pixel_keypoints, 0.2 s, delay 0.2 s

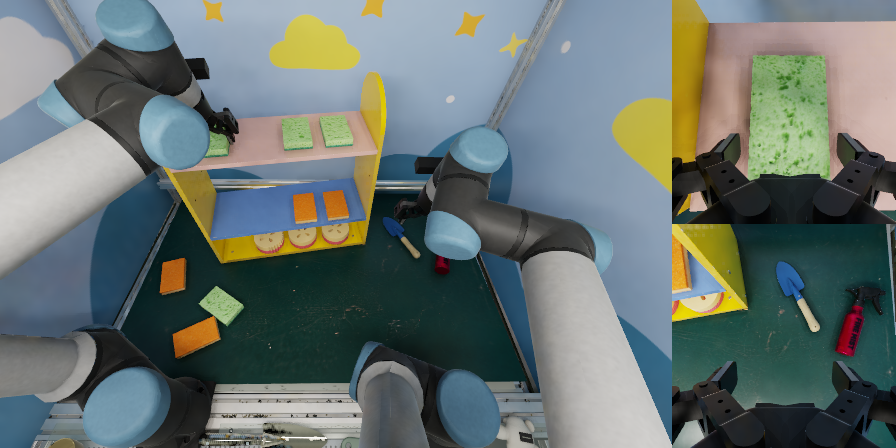R 209 -10 668, -2 36 93, 100 2 2, 85. L -294 -193 628, -9 25 96, 98 -13 13, 85. Camera 800, 2 -63 -78

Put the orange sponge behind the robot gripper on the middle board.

R601463500560494500605495500 L352326470400376476349383474
